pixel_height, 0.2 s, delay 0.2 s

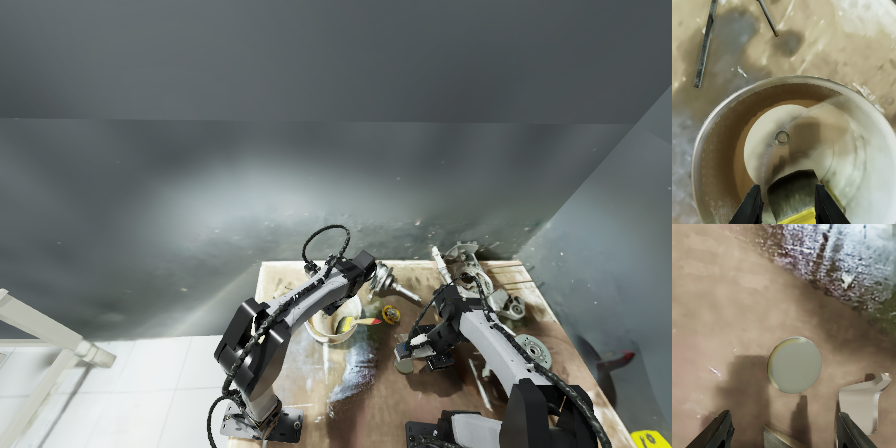R 248 774 229, -33 94 -11, -26 2 97, 64. L -1 728 371, -24 93 28, 71 -3 71, 34. Camera 854, 2 73 68, 100 -3 0

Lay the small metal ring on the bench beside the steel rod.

R425357115499498500501 L328305109500494505497
